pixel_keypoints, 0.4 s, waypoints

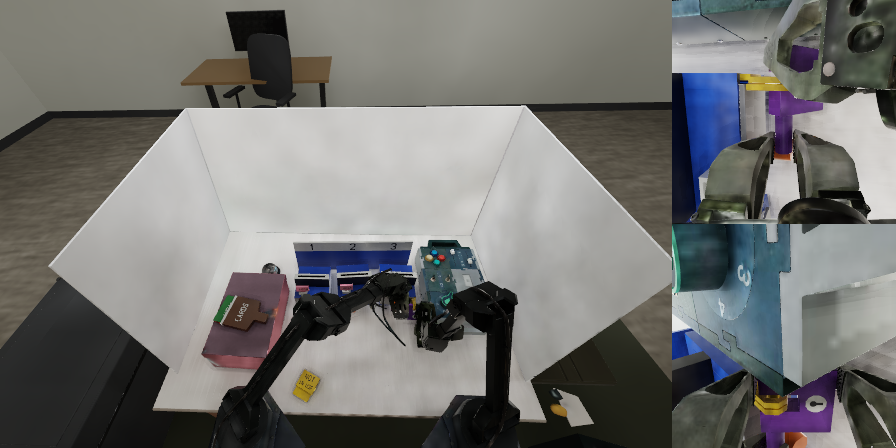R 302 319 1016, 13 -10 99, -3 99 10, 54. L 233 294 1016, 23 56 80, -6 83 -56, 14. Camera 1010, -3 -69 -72

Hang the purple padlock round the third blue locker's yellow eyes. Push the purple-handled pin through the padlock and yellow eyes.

R590655499584615499583649500 L563605499566633495565613503
